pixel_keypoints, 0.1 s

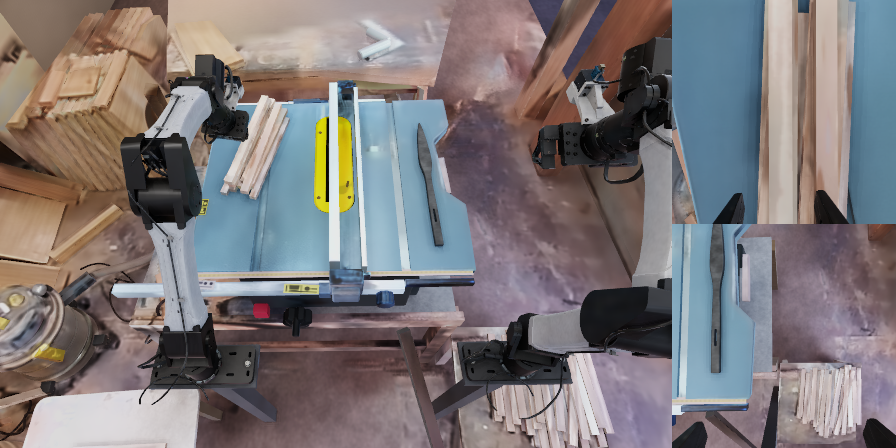R 397 -118 685, 1 6 100, 100 -2 -1, 95. L -250 -227 1005, 9 11 99, 98 15 -11, 43. Camera 834, -1 -53 -85

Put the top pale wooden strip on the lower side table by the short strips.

L387353525415381522394376521
